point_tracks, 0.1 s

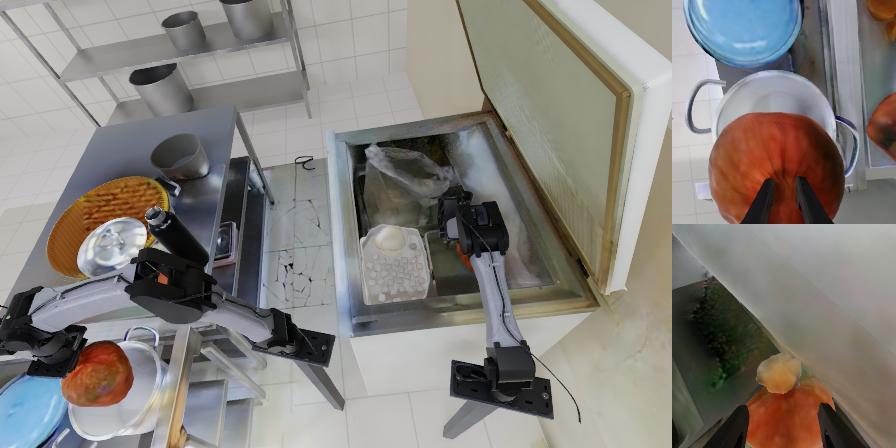R 476 -11 1233, 67 -14 73, 74 26 -62, 51. L -583 300 760, -28 56 78, 1 -81 59, 18. Camera 1243, -14 -59 -80
0: (455.2, 225.9, 1.145)
1: (459.5, 218.4, 1.255)
2: (479.0, 223.5, 1.210)
10: (52.2, 344.4, 0.667)
11: (75.5, 351.3, 0.771)
12: (67.6, 369.2, 0.749)

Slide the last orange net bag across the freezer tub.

0: (456.3, 225.1, 1.155)
1: (460.1, 217.7, 1.266)
2: (479.3, 222.6, 1.223)
10: (66.0, 348.9, 0.694)
11: (81.8, 359.0, 0.792)
12: (77.8, 368.1, 0.780)
